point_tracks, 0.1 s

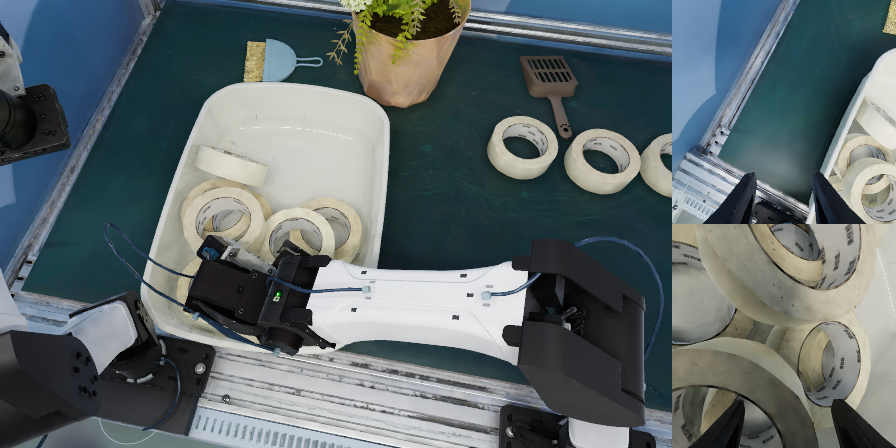R -74 74 701, -9 -16 98, 56 -82 -8, 61. L -355 -105 607, -14 0 99, 95 -28 14, 42. Camera 746, 0 -47 -88
0: (281.8, 303.4, 0.583)
1: (267.2, 299.8, 0.704)
2: (299.3, 252.8, 0.698)
10: (-9.4, 116.7, 0.488)
11: (70.0, 131.7, 0.611)
12: (17.7, 144.6, 0.603)

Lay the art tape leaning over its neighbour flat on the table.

0: (282.3, 300.8, 0.576)
1: (265.5, 298.6, 0.697)
2: (298.6, 250.4, 0.691)
10: (-9.4, 116.9, 0.488)
11: (70.2, 131.8, 0.611)
12: (17.7, 144.7, 0.603)
